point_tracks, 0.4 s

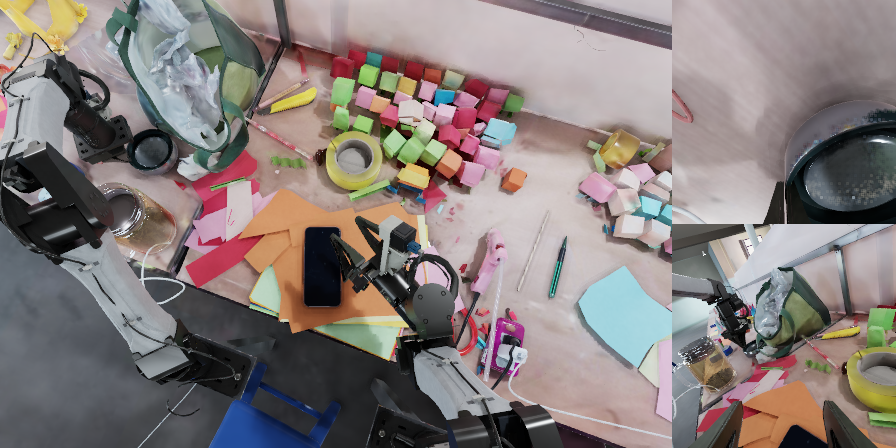R 22 12 616, -64 -73 22, 72 -48 50, 59. L -463 -147 802, 1 30 95, 90 -41 12, 3. Camera 768, 0 -27 -96
0: (397.1, 285.8, 0.589)
1: (331.9, 243.0, 0.596)
2: (364.7, 220.1, 0.636)
10: (90.6, 127.6, 0.688)
11: (131.4, 155.4, 0.804)
12: (121.0, 159.6, 0.801)

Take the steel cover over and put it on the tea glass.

0: (397.1, 285.8, 0.589)
1: (331.7, 243.1, 0.595)
2: (364.9, 220.0, 0.636)
10: (59.1, 121.5, 0.606)
11: (106.0, 143.9, 0.726)
12: (96.0, 147.3, 0.724)
